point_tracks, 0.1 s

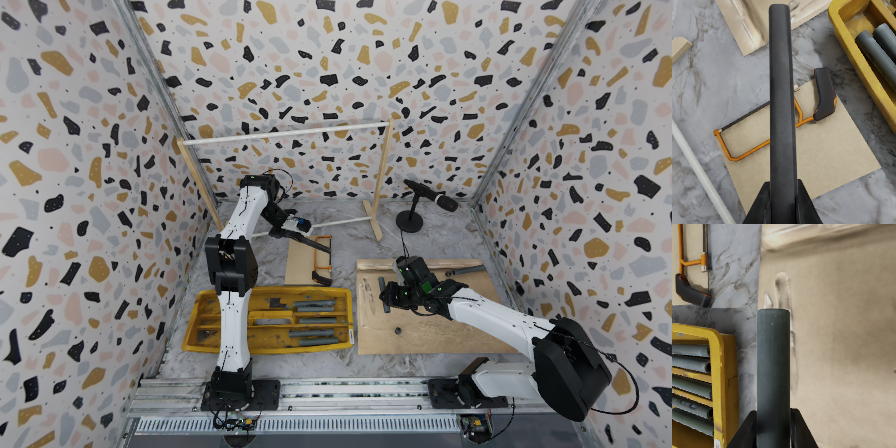R 152 225 856, -45 26 85, 88 28 38, 19. L -121 46 918, 55 60 58, -43 80 -42, 14. Camera 894, 1 -64 -77
0: (412.3, 295.4, 0.753)
1: (380.3, 295.8, 0.848)
2: (390.6, 298.1, 0.863)
10: (274.8, 215.3, 0.848)
11: (296.8, 242.1, 0.910)
12: (301.8, 233.6, 0.925)

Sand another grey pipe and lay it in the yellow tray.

0: (402.7, 293.8, 0.734)
1: (373.2, 284.8, 0.836)
2: (378.1, 287.1, 0.844)
10: (274.7, 215.2, 0.847)
11: (297.8, 240.3, 0.913)
12: (300.8, 235.3, 0.922)
